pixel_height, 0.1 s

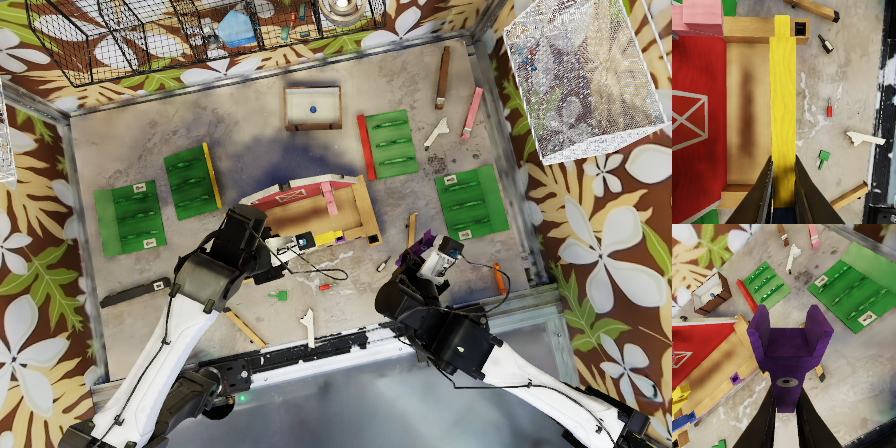R 159 703 -11, 1 77 64, 88 30 -37, 17. L -108 713 0, 41 90 13, 30 0 -95, 20. Camera 867, 0 100 8, 100 0 0

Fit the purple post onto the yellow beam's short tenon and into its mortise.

R406247192526484489483 L286251154500500500480
